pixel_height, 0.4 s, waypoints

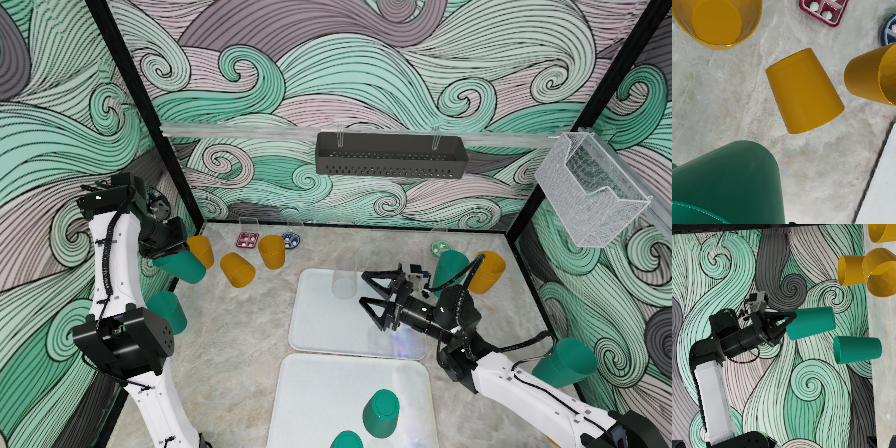R 69 585 365, -86 2 50, 1 100 -3, 92. L -372 613 500, 18 91 37, 91 -30 28, 7. Camera 852, 1 72 69, 100 -1 0

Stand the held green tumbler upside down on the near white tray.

R366289270502500500501 L204246279520498464493
